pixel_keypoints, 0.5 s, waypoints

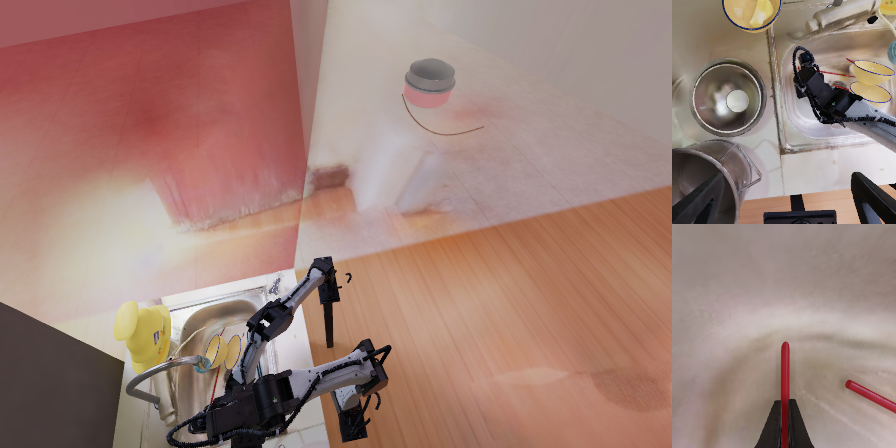R -426 707 1121, -53 70 47, -45 -71 55, 5. L -226 476 743, -44 59 68, -15 -79 59, 94. Camera 1334, 0 -61 -79

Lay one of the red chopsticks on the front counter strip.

R396763476385786484385779478
